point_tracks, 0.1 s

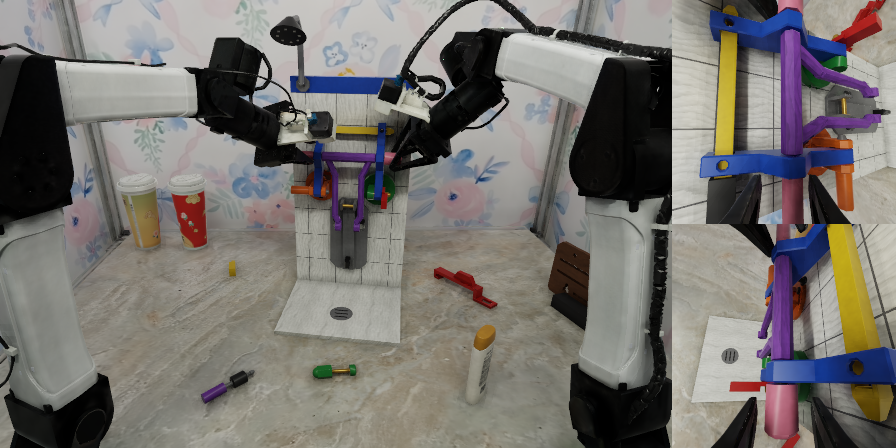R 108 -116 736, -67 51 55, 13 -64 76, 39. L -52 -131 745, 63 19 76, -9 98 -17, 33. Camera 484, 1 -92 -40
0: (453.6, 113.6, 0.670)
1: (397.1, 167.0, 0.713)
2: (397.9, 149.6, 0.758)
10: (254.8, 125.7, 0.655)
11: (305.4, 164.9, 0.741)
12: (308.4, 136.3, 0.750)

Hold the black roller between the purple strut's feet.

0: (455.4, 111.0, 0.666)
1: (398.6, 165.2, 0.709)
2: (399.3, 147.6, 0.754)
10: (252.9, 127.6, 0.656)
11: (301.9, 167.7, 0.744)
12: (305.0, 139.4, 0.754)
